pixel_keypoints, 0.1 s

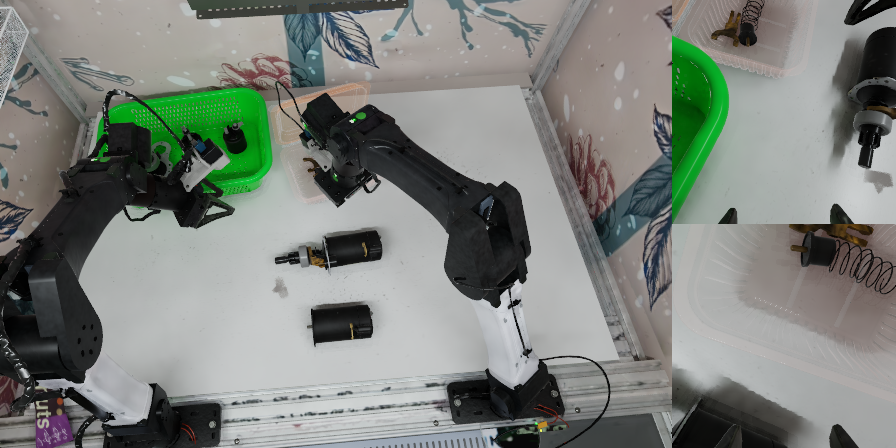R 12 -68 860, -7 26 96, 74 -63 22, 48. L -218 -43 817, 65 9 75, 52 66 -54, 50. Camera 847, -1 -45 -89

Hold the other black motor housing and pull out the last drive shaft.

R515421472492470473523444475 L347482518412525488404486504
